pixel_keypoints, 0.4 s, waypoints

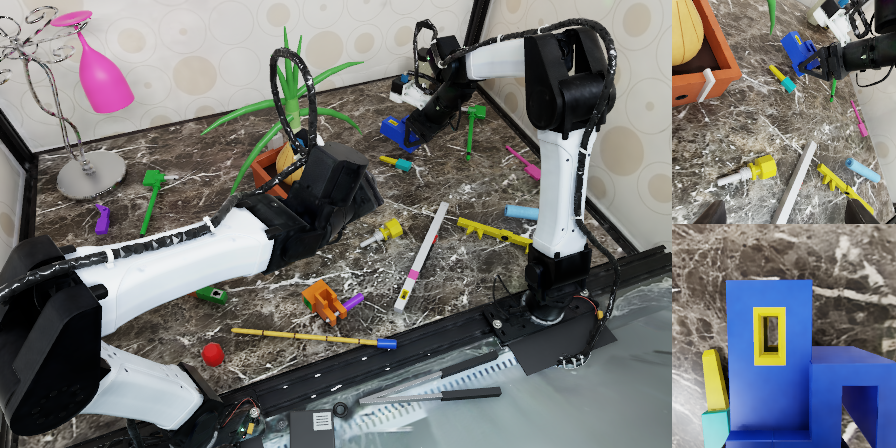R 178 -195 1029, -36 42 83, 65 -53 55, 42. L 27 -53 722, 31 -30 90, 80 -43 -42, 66. Camera 730, 0 -62 -78

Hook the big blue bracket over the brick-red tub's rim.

R612339471569386470572380451 L494429552535409560501452542
